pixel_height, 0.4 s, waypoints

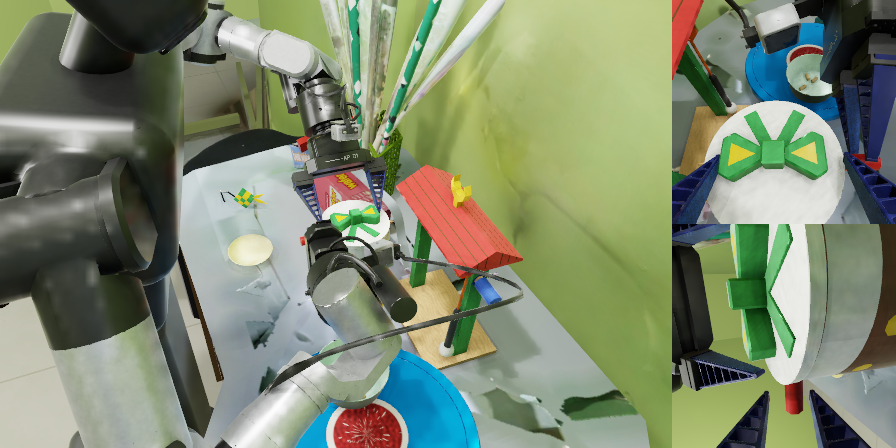R -41 633 668, -18 35 92, 9 94 -34, 35. L 24 609 708, 25 58 -78, -95 -1 -31, 103. Camera 851, 0 67 75, 100 0 0

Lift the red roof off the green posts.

R303238246500500500501 L349195276500500499501
